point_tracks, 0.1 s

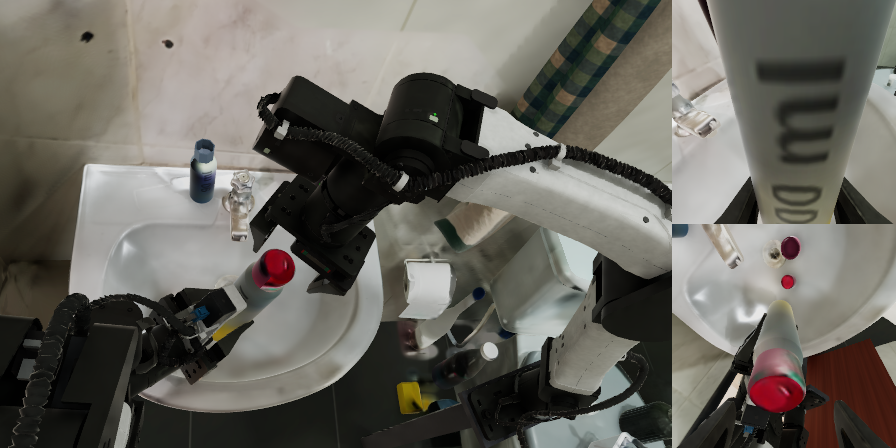R -52 43 564, -48 50 72, 78 61 10, 69. L -134 113 676, 64 -33 69, 57 81 -15, 49. Camera 701, 26 -46 -85
0: (342.0, 205.9, 0.478)
1: (255.6, 238.6, 0.560)
2: (320.3, 288.0, 0.569)
10: (152.7, 356.1, 0.593)
11: (248.1, 332.0, 0.671)
12: (219.8, 288.4, 0.681)

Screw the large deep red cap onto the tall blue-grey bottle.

0: (363.3, 184.8, 0.461)
1: (259.8, 214.1, 0.534)
2: (330.6, 261.8, 0.560)
10: (146.0, 346.7, 0.589)
11: (234.7, 308.1, 0.668)
12: (223.0, 290.8, 0.672)
